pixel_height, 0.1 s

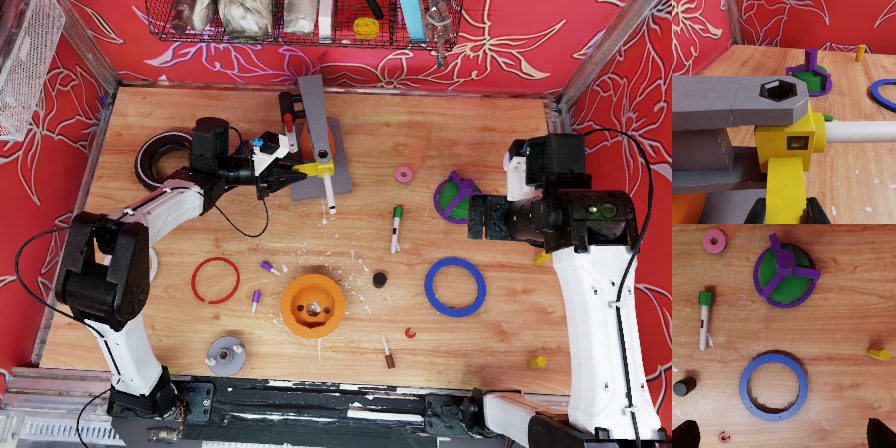R 268 642 268, 2 93 37, 100 0 -5, 93. L -78 756 426, 95 27 16, 16 0 -99, 20. Camera 890, -1 93 38, 100 1 0

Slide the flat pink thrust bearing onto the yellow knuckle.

R501220248500500500500 L299171128499502500480
